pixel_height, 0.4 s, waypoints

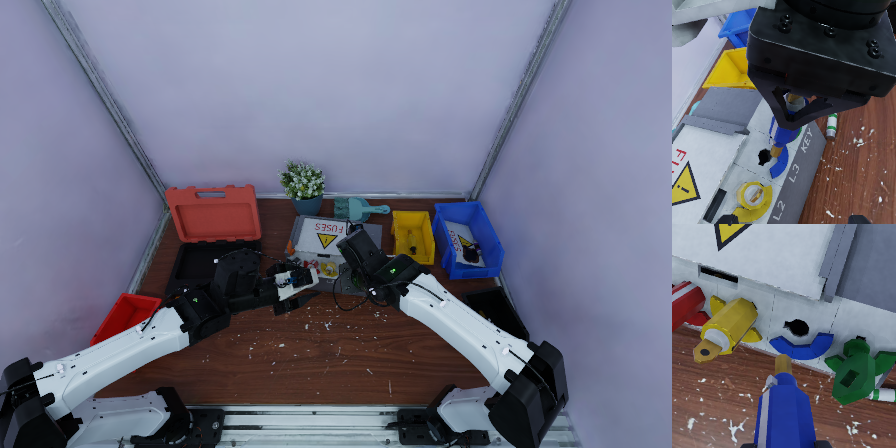R 39 673 404, -18 80 57, 98 9 18, 26. L -61 631 357, 81 41 42, 26 40 -88, 48. Camera 877, -1 77 64, 100 1 0

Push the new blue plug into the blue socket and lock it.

R353274197508491475488 L284302237483487523501
